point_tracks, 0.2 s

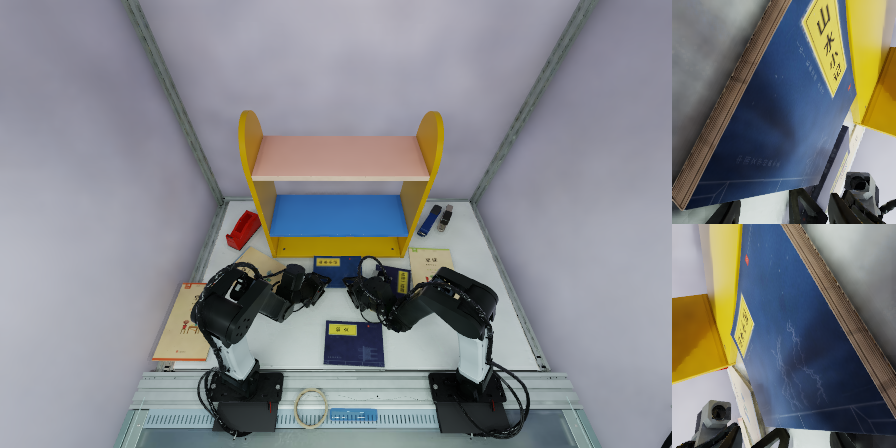R 43 216 942, -59 -19 78, 31 84 44, 49. L -40 215 942, 62 -3 79, 43 -82 -37, 49. Camera 894, 1 -64 -77
0: (372.0, 299.6, 0.848)
1: (345.3, 278.1, 0.927)
2: (351.0, 292.7, 0.957)
10: (299.9, 293.3, 0.848)
11: (328.8, 277.9, 0.929)
12: (320.6, 292.4, 0.955)

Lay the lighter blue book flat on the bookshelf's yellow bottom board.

0: (373.9, 301.4, 0.849)
1: (347.1, 280.3, 0.930)
2: (353.2, 295.0, 0.959)
10: (297.9, 291.3, 0.856)
11: (326.8, 276.3, 0.938)
12: (318.3, 290.9, 0.964)
